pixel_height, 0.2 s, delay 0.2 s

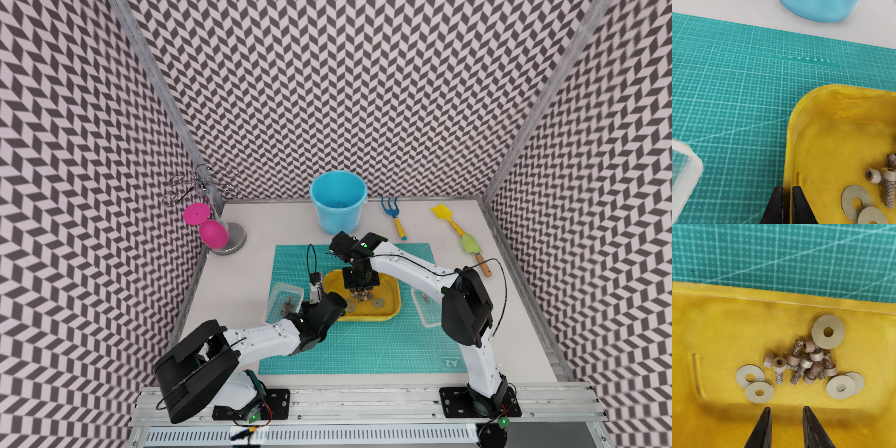R 59 799 388, -2 100 10, 99 1 11, 22. L -53 819 366, 5 62 78, 99 -15 6, 7. Camera 882, -1 78 63, 100 2 0

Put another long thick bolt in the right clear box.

R357289059504504499501 L323296063500500500495
